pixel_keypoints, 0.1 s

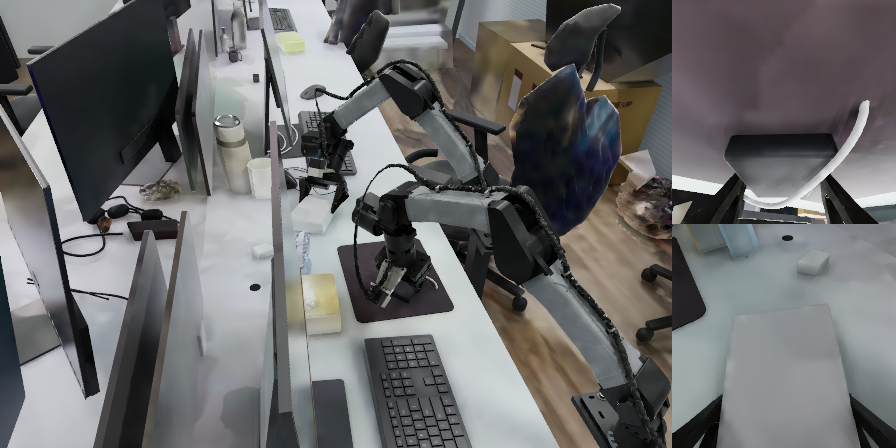R -49 -48 1422, -31 90 -29, -92 -21 32, 87. L 152 125 1182, 19 64 75, -78 -37 51, 60. Camera 801, 0 -82 -57

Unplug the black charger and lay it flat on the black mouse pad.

R497416503495479507470472499 L563543508561587499578599514
